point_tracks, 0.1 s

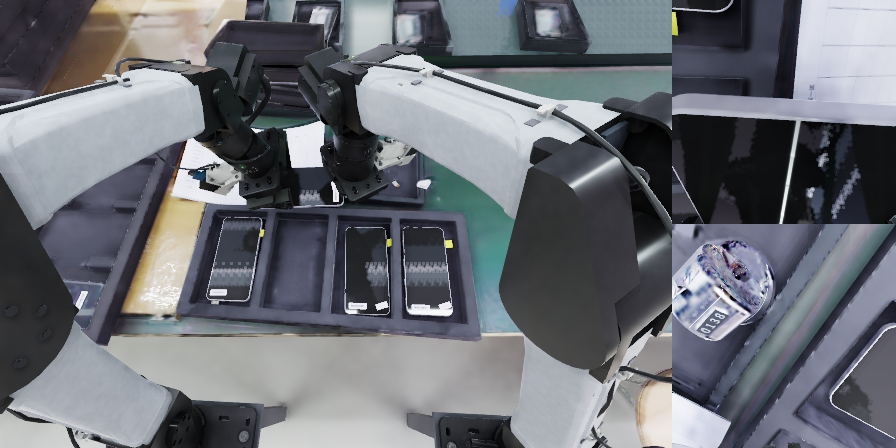R 27 -58 551, 1 33 94, 47 83 -30, 7. L -87 -68 554, 34 28 90, -9 -94 33, 77. Camera 551, -3 -48 -88
0: (354.8, 152.6, 0.438)
1: (347.9, 184.2, 0.555)
2: (355.5, 196.7, 0.547)
10: (244.9, 150.5, 0.447)
11: (284.9, 160.2, 0.571)
12: (287.2, 210.3, 0.538)

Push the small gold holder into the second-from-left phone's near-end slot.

0: (351.5, 148.9, 0.438)
1: (343.4, 180.3, 0.555)
2: (348.9, 189.8, 0.550)
10: (245.7, 152.7, 0.447)
11: (286.1, 167.3, 0.568)
12: (287.4, 208.5, 0.540)
